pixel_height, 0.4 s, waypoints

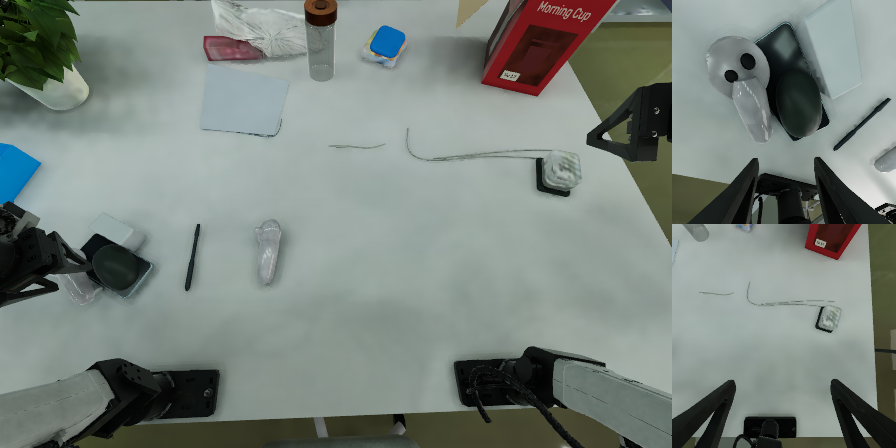R 354 242 222, -1 86 51, 100 -2 5, 94. L -444 460 107, 11 99 4, 82 -11 56, 56. Camera 559, 1 91 41, 100 -1 0

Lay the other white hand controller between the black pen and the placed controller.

R640135317 L029275105508493492499
